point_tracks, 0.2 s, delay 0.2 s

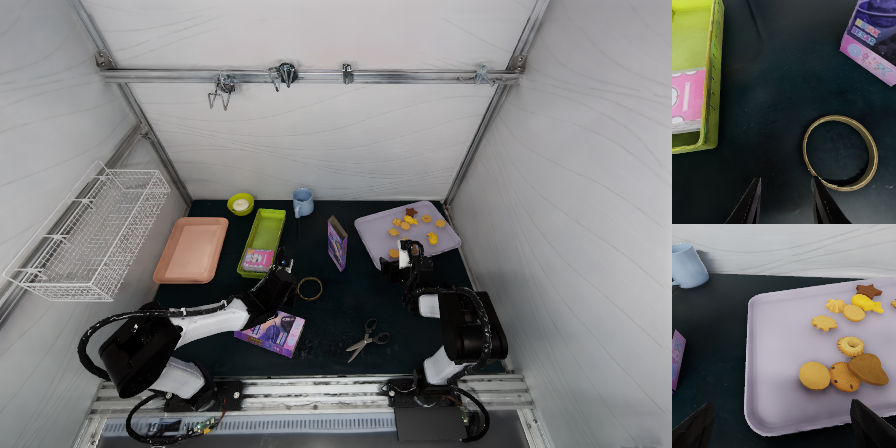R 206 121 982, -23 -42 88, 97 -12 20, 94. L -161 200 922, 12 -12 99, 97 21 -10, 36. Camera 927, 1 -63 -78
0: (410.4, 278.9, 0.876)
1: (379.3, 260.9, 0.970)
2: (409.5, 256.3, 0.993)
10: (274.8, 298.4, 0.804)
11: (295.3, 286.5, 0.920)
12: (279.1, 282.6, 0.925)

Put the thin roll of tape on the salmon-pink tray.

10: (280.6, 298.4, 0.806)
11: (300.5, 287.4, 0.921)
12: (284.5, 283.7, 0.927)
